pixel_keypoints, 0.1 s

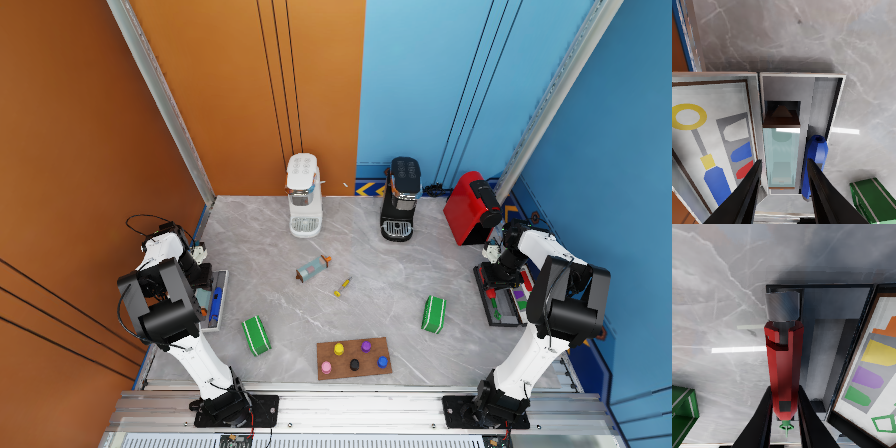R 475 193 918, 0 66 75, 100 3 -2, 24. L -409 197 907, 1 63 77, 100 -8 6, 47. Camera 877, 0 -64 -76

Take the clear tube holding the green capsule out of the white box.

R670561500650593500656594500 L351567500379596500354599500
